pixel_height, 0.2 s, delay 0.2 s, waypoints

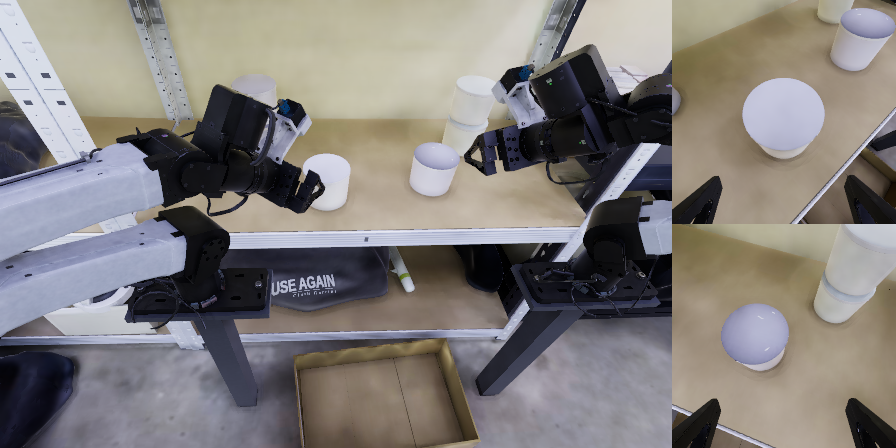R 288 353 525, -26 66 71, 93 -3 37, 95. L -54 392 483, 48 59 64, 80 0 -60, 95. Camera 970, 2 72 69, 100 -3 0

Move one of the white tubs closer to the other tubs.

R476162593516501509500 L298179578500501500500
